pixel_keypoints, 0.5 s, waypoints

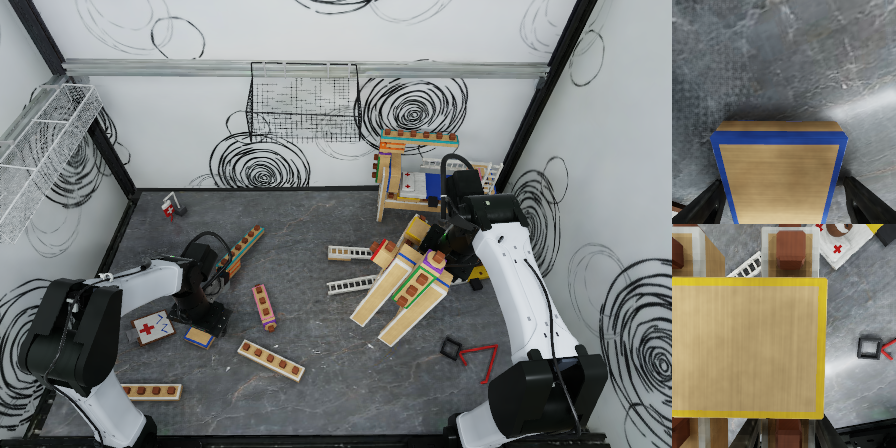R 192 85 786, -17 41 90, 82 56 -10, 32. L -313 244 938, -1 64 77, 94 28 -22, 83. Camera 897, 1 -64 -77

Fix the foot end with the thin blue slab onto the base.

R621530500591559498598567502 L357615500378655507364647493
